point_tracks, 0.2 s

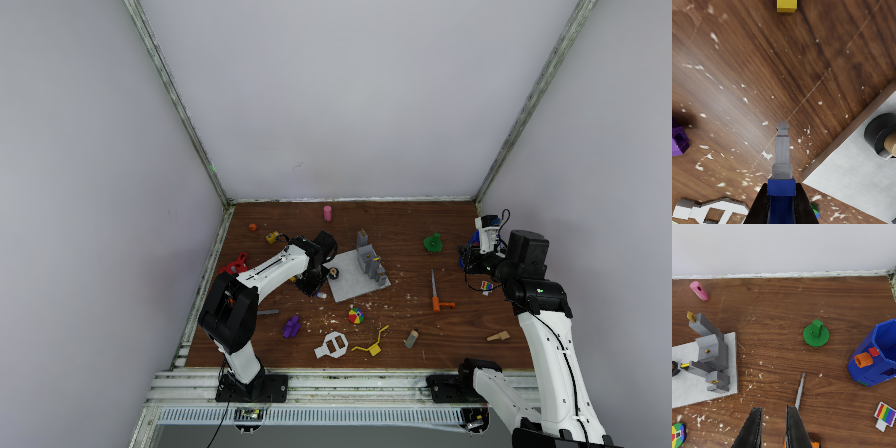R 352 70 735, -16 -26 95, 99 0 17, 18. L -71 215 894, 2 59 80, 60 -65 46, 16. Camera 910, -2 -64 -77
0: (496.7, 267.6, 0.621)
1: (458.3, 249.7, 0.732)
2: (470.8, 249.5, 0.739)
10: (311.2, 272.5, 0.797)
11: (318.2, 284.6, 0.902)
12: (311.3, 292.8, 0.886)

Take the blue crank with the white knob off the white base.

0: (503.1, 279.1, 0.622)
1: (464.2, 264.5, 0.737)
2: (476.3, 263.4, 0.742)
10: (311.5, 278.3, 0.817)
11: (314.9, 292.3, 0.916)
12: (311.2, 296.7, 0.906)
